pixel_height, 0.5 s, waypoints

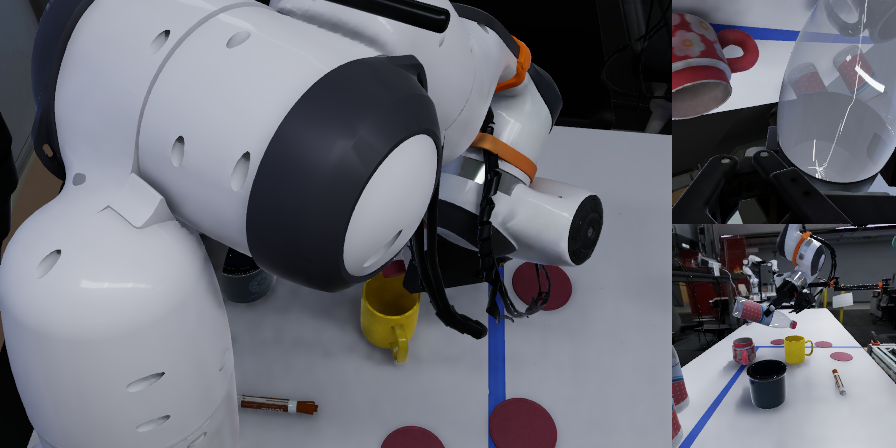R 46 746 622, -56 55 61, -82 -42 -38, 66. Camera 938, 0 80 60, 100 0 0

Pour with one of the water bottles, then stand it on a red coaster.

R314159200522463503460
